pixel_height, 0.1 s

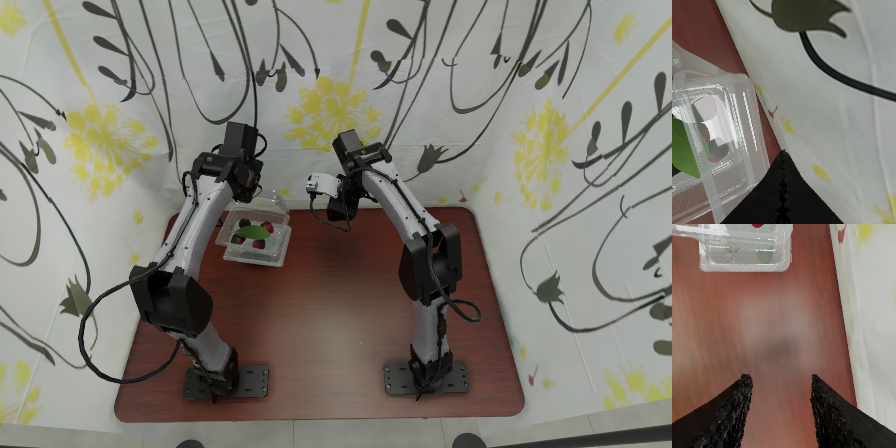R -15 780 550, -36 92 13, 19 -6 98, 44. L -228 708 594, -12 80 58, 36 -51 78, 0. Camera 969, -1 84 55, 100 1 0

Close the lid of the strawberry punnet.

R334211189500500500501 L244194247498500501501
